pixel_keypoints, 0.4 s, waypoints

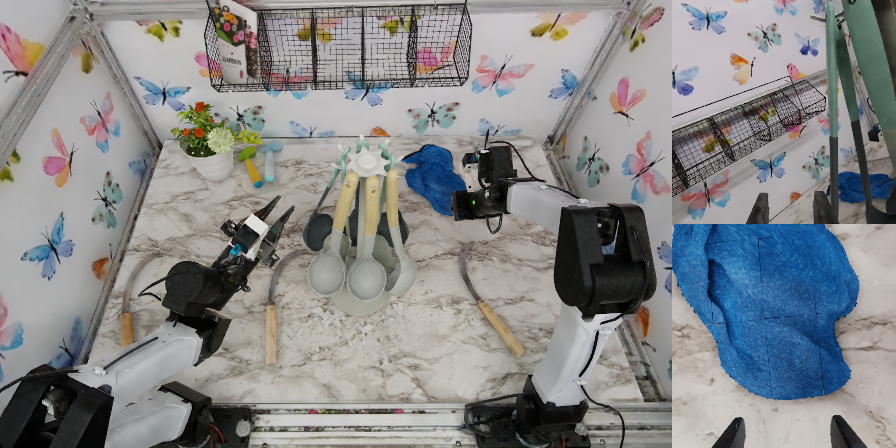R 309 -40 970, -8 7 99, 99 -9 9, 49. L -91 -30 665, 60 -79 12, 79 61 2, 22. Camera 835, -2 -56 -83

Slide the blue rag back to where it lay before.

R642483535612494533635490529 L400559500456486500434461500
